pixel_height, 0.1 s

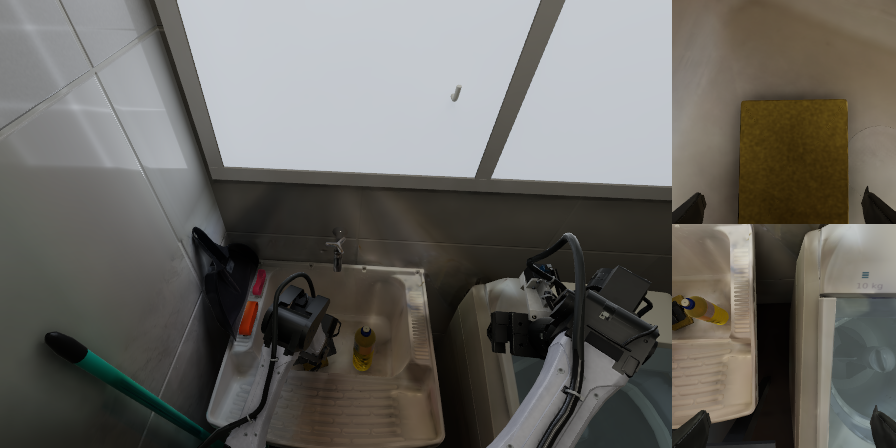R 328 561 278, 6 88 47, 99 -1 -10, 92. L -77 1063 480, -16 89 44, 95 2 32, 91. Camera 1119, 0 71 70, 100 -1 0

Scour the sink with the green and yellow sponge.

R519335558 L311348042502500499501
